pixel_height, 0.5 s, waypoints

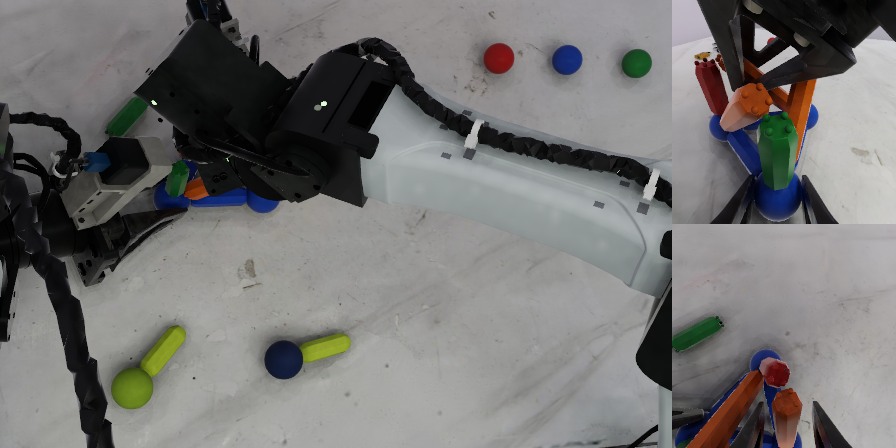R 99 652 357, -2 82 57, 88 -26 40, 34. L 43 704 302, 86 24 44, 45 -1 -89, 33. Camera 728, 25 89 37, 96 -27 0

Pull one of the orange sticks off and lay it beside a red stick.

R239124076499500501496 L161194024499496501467
